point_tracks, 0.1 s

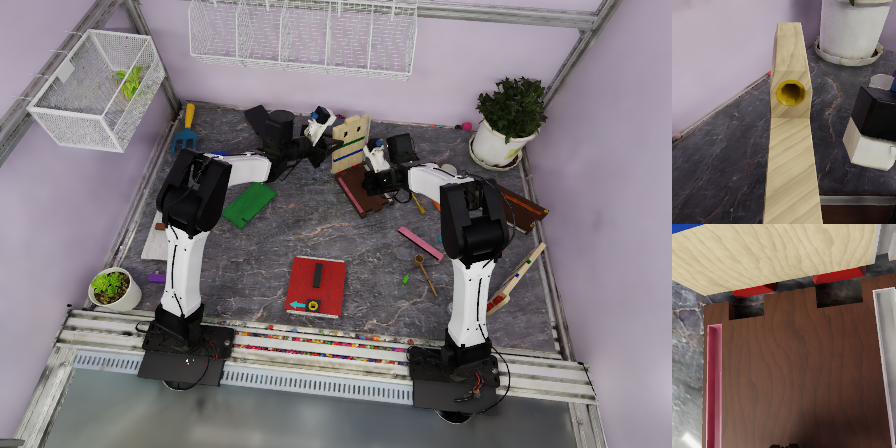R 86 -113 1051, -49 3 87, 85 -19 49, 0. L 3 -224 989, 84 -26 47, 48 77 -43, 12. Camera 888, 2 -50 -87
0: (391.8, 179.2, 0.946)
1: (362.9, 185.4, 1.046)
2: (368.5, 184.4, 1.055)
10: (297.6, 148.7, 0.932)
11: (339.9, 145.6, 0.982)
12: (334.2, 137.7, 0.996)

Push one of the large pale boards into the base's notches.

0: (391.6, 179.8, 0.949)
1: (362.7, 185.9, 1.048)
2: (368.4, 185.0, 1.058)
10: (297.6, 148.4, 0.931)
11: (338.8, 143.9, 0.984)
12: (335.3, 139.0, 0.993)
